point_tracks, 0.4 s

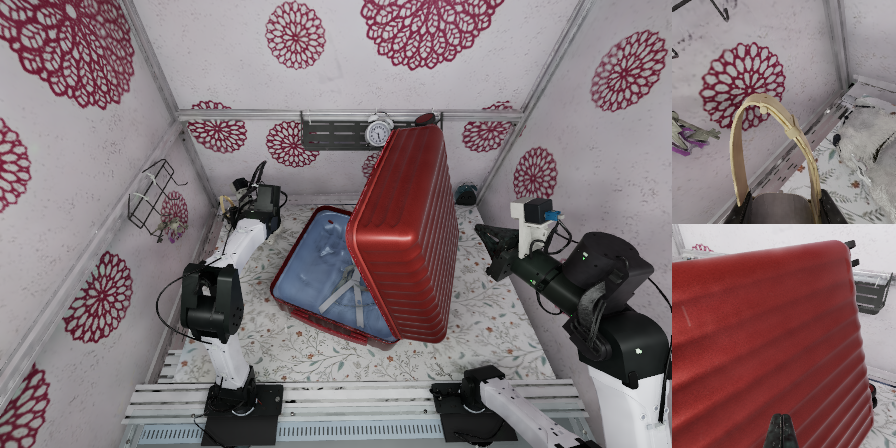R 278 11 535, -45 -55 70, 89 -34 30, 0. L -326 -31 871, -81 -13 57, 58 -30 75, 38. Camera 891, 1 -65 -76
0: (541.6, 272.1, 0.451)
1: (477.2, 231.6, 0.532)
2: (484.9, 227.9, 0.538)
10: (256.4, 218.6, 0.803)
11: (239.4, 211.7, 0.893)
12: (223.4, 216.8, 0.850)

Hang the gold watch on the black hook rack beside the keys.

10: (231.3, 210.5, 0.833)
11: (200.2, 202.0, 0.871)
12: (193.2, 210.6, 0.846)
